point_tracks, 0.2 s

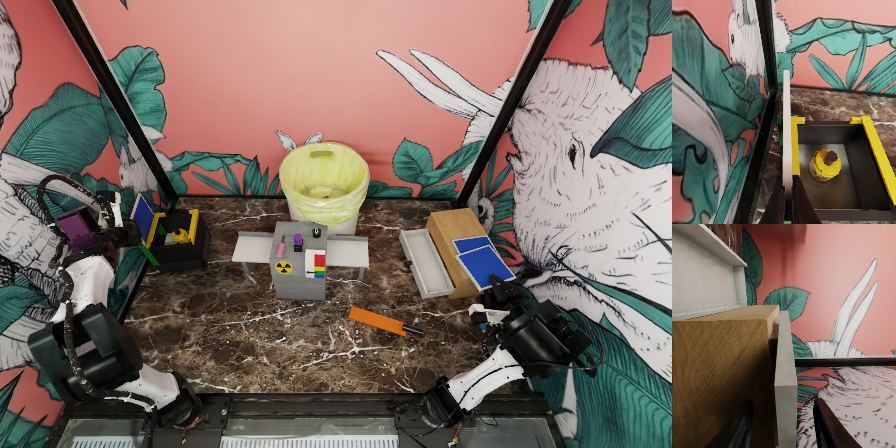R 433 166 857, -35 -73 59, 5 -64 -77, 44. L -564 -1 844, -16 -36 92, 99 -9 14, 6. Camera 904, 3 -63 -77
0: (520.8, 322.7, 0.787)
1: (485.7, 288.8, 0.882)
2: (495.7, 277.6, 0.833)
10: (108.6, 241.6, 0.733)
11: (136.5, 223.3, 0.845)
12: (126.4, 224.2, 0.842)

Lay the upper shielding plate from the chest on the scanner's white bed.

0: (520.7, 322.7, 0.787)
1: (485.7, 288.8, 0.882)
2: (495.7, 277.6, 0.833)
10: (114.8, 248.7, 0.758)
11: (139.8, 231.9, 0.872)
12: (132.3, 232.8, 0.869)
